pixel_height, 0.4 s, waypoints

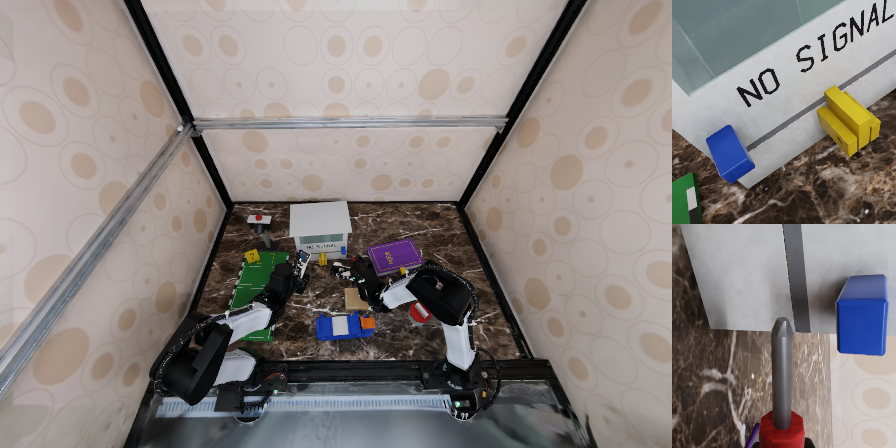R 89 832 520, -9 36 93, 10 -92 37, 15. L -121 789 457, 26 48 84, 88 24 -41, 45. Camera 887, 0 76 64, 100 0 0

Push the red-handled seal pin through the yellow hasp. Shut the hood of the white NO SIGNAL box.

R347260037502492485494 L305269114487539519501
